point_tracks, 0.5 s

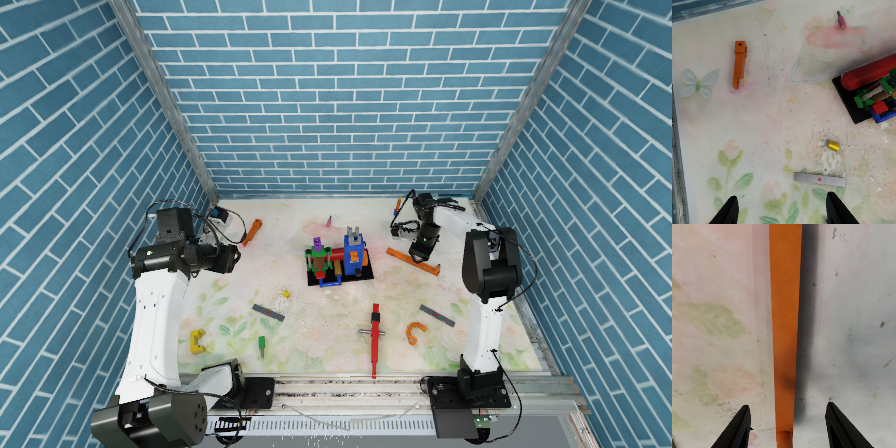R 288 109 955, 1 63 78, 51 -67 54, 48. L -284 78 719, 15 5 99, 97 18 -15, 55. Camera 861, -1 -64 -77
0: (427.5, 234.6, 0.861)
1: (415.4, 262.6, 0.937)
2: (422.2, 248.2, 0.973)
10: (198.3, 256.9, 0.600)
11: (240.9, 256.7, 0.713)
12: (214.9, 251.0, 0.725)

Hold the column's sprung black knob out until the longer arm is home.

0: (431.4, 234.4, 0.849)
1: (417.4, 262.2, 0.924)
2: (423.2, 249.2, 0.960)
10: (198.3, 256.9, 0.600)
11: (241.0, 256.6, 0.713)
12: (214.7, 250.9, 0.725)
